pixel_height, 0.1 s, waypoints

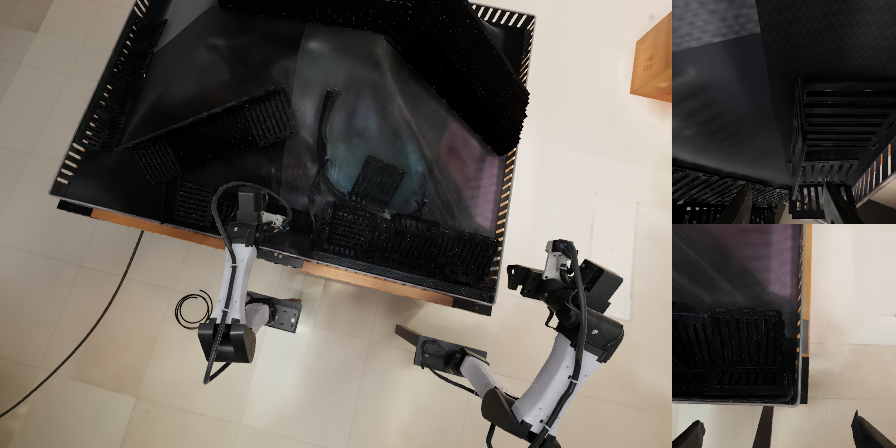R 483 819 50, 9 88 46, 98 1 -21, 92. L -263 970 254, -26 84 47, -30 39 -87, 45. Camera 1134, 0 98 21, 100 0 0

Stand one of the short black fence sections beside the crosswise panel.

L250209141498501499499
